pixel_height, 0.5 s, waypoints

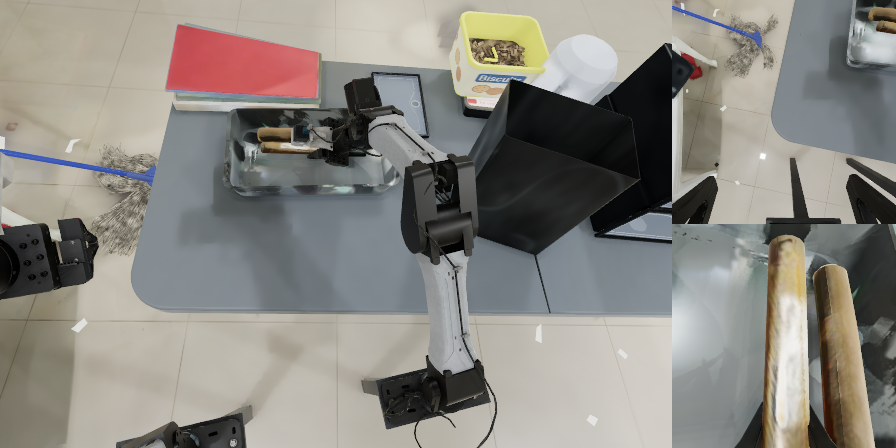R 5 695 504, -65 73 20, -6 -32 95, 25. L -301 406 135, -12 87 48, 98 3 21, 95. Camera 724, 8 91 41, 100 -9 0

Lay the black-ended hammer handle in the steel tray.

R313150029501500500513 L044251318500500500501
